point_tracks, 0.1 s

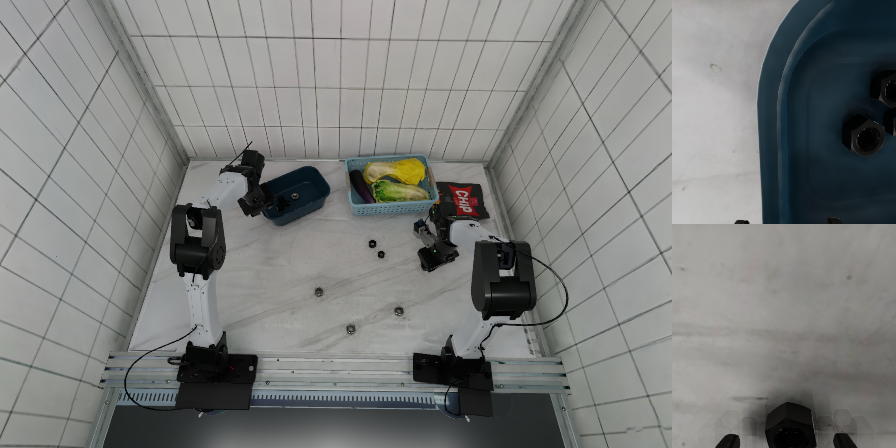R 289 122 1079, -6 46 89, 90 -36 24, 42. L -235 -50 1130, 6 29 96, 86 -51 10, 30. Camera 992, 0 -55 -84
0: (442.8, 248.1, 0.973)
1: (421.5, 267.7, 1.071)
2: (438.5, 259.8, 1.086)
10: (252.6, 194.7, 1.016)
11: (270.0, 204.6, 1.133)
12: (256.3, 212.4, 1.128)

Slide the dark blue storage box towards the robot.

0: (441.3, 249.1, 0.983)
1: (420.1, 268.1, 1.082)
2: (436.8, 260.1, 1.098)
10: (253.5, 196.8, 1.031)
11: (266.0, 209.6, 1.146)
12: (260.6, 212.7, 1.144)
